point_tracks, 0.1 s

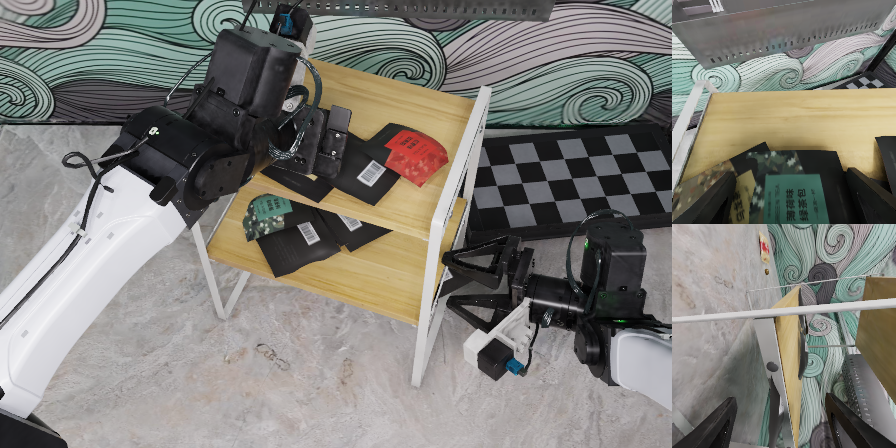R 143 70 895, -90 -16 39, -16 -73 -67, 73. L -42 -115 791, 27 -30 92, 94 29 -18, 90. Camera 924, 0 -59 -81
0: (557.3, 302.7, 0.848)
1: (457.1, 307.4, 0.926)
2: (453.2, 255.1, 0.864)
10: (254.3, 136.8, 0.682)
11: (345.0, 129.1, 0.781)
12: (248.7, 101.6, 0.801)

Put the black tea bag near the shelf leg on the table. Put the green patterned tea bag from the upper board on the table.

0: (564.1, 297.5, 0.848)
1: (461.4, 297.9, 0.923)
2: (460.3, 250.6, 0.855)
10: (250.0, 145.3, 0.683)
11: (343.5, 136.6, 0.780)
12: (247.6, 111.6, 0.804)
